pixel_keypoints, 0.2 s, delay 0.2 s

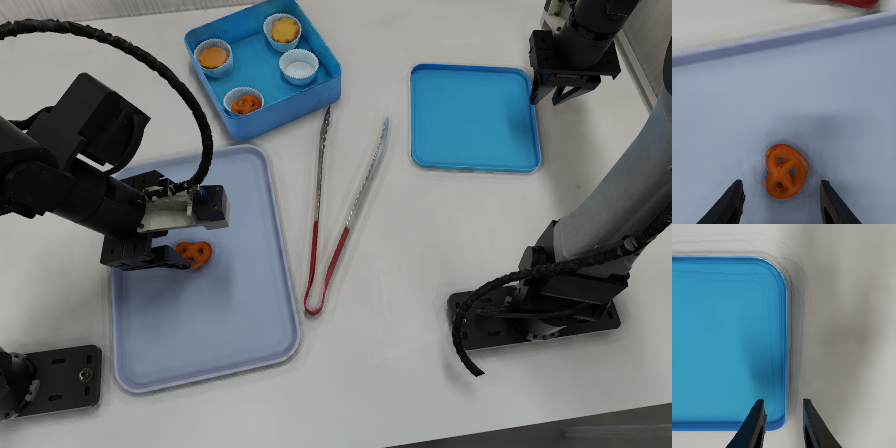R 294 -178 668, -1 40 92, 100 5 -1, 28. L -189 22 591, 40 35 85, 3 92 -40, 55. Camera 597, 0 -40 -92

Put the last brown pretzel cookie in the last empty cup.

R751212500690310500728312500 L273476508347576505353487508
